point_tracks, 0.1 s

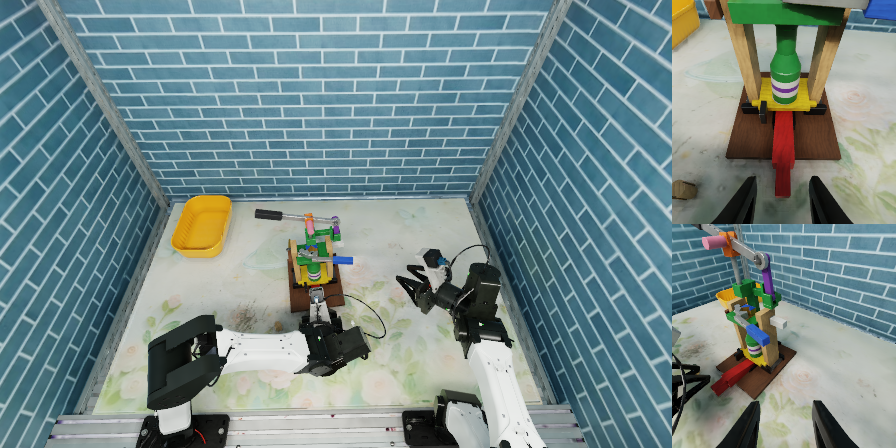R 168 121 793, -69 -34 64, 70 -54 47, 39. L -45 229 868, -12 -35 93, 99 -14 8, 39. Camera 914, 0 -64 -77
0: (451.9, 299.0, 0.717)
1: (398.6, 282.2, 0.779)
2: (413.3, 267.2, 0.807)
10: (322.8, 342.7, 0.757)
11: (329.9, 309.6, 0.871)
12: (307.7, 313.2, 0.866)

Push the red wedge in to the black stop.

0: (451.9, 299.0, 0.717)
1: (398.5, 282.4, 0.779)
2: (413.4, 267.2, 0.807)
10: (324.5, 353.3, 0.748)
11: (331.7, 322.6, 0.866)
12: (309.4, 325.9, 0.861)
